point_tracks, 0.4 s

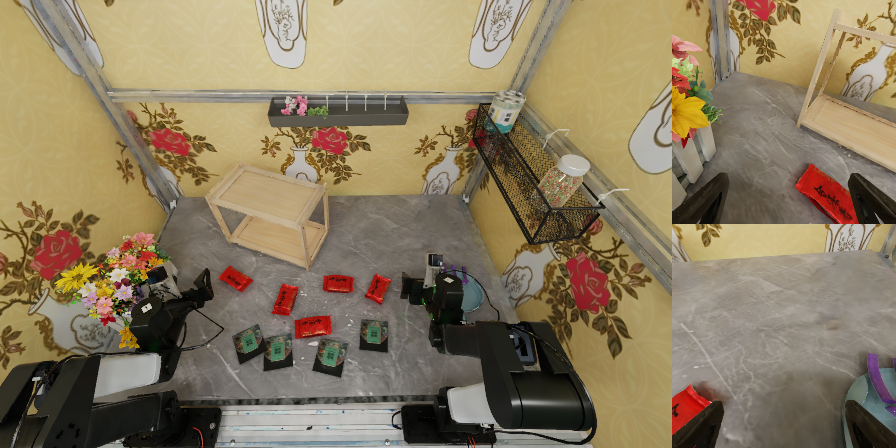R 245 154 823, -5 -37 93, 100 2 6, 91. L -398 144 764, -10 -62 78, 97 -23 -6, 91. Camera 799, -1 -64 -77
0: (435.0, 302.7, 0.712)
1: (401.0, 276.5, 0.820)
2: (438.3, 277.0, 0.827)
10: (173.7, 315.6, 0.670)
11: (208.7, 272.7, 0.761)
12: (170.3, 281.5, 0.768)

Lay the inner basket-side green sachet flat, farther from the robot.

0: (436.5, 298.5, 0.699)
1: (398.8, 276.6, 0.806)
2: (435.9, 272.6, 0.817)
10: (179.2, 318.8, 0.661)
11: (215.7, 277.1, 0.756)
12: (176.5, 285.0, 0.762)
